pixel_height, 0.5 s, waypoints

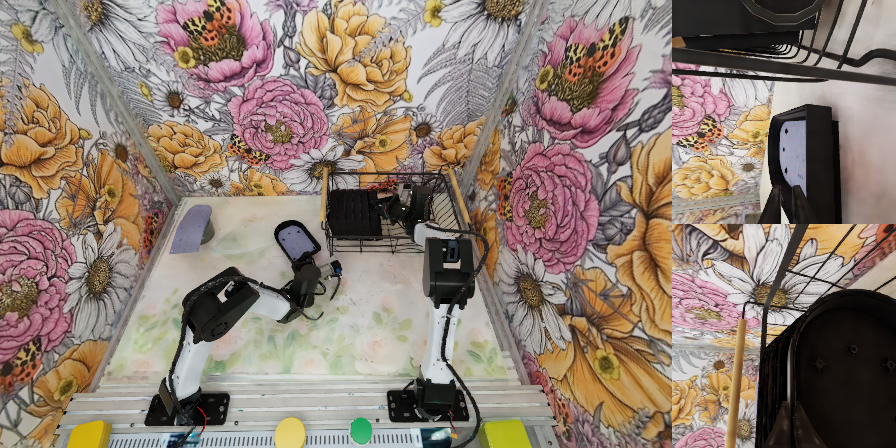R 127 744 712, -72 25 64, 32 95 0, 4. L -104 832 553, -4 23 97, 19 96 -22, 9. Camera 890, -1 77 64, 100 1 0

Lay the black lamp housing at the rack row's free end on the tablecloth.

R397184250512537482496 L266263086459525498540
